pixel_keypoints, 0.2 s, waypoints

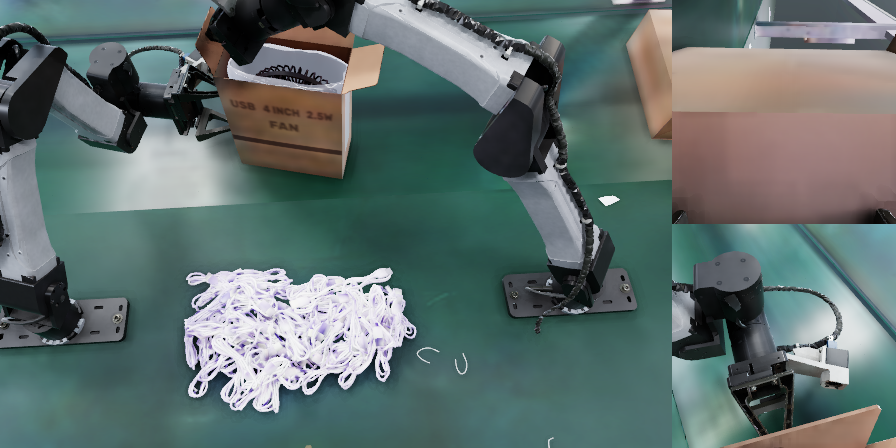R -168 -262 715, -71 -2 70, 40 -84 38, 0. L -182 -194 869, 99 12 -7, -1 -44 -90, 85. Camera 809, -2 -43 -90

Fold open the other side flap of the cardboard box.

R424190517369231515376216515 L324317500386294497398357502
